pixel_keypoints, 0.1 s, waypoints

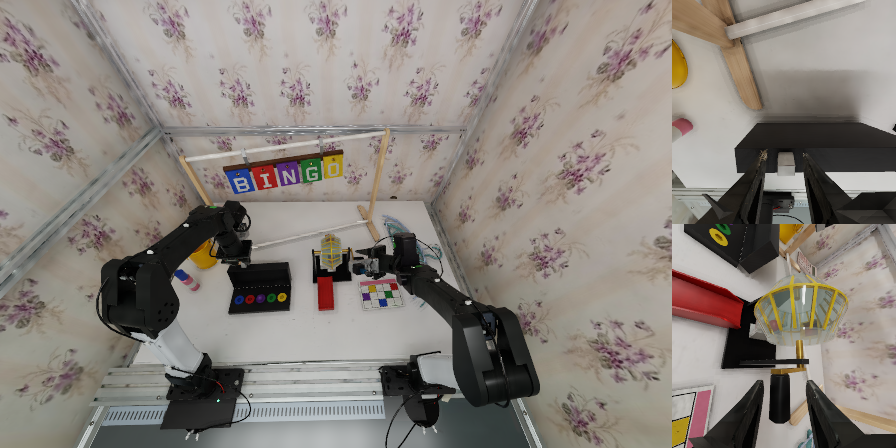R 80 118 756, -72 -5 69, -5 -99 -12, 44. L -329 137 765, -1 65 76, 100 -5 6, 39. Camera 791, 1 -64 -77

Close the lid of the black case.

R553559501523566501523535500 L395530499414558499400559499
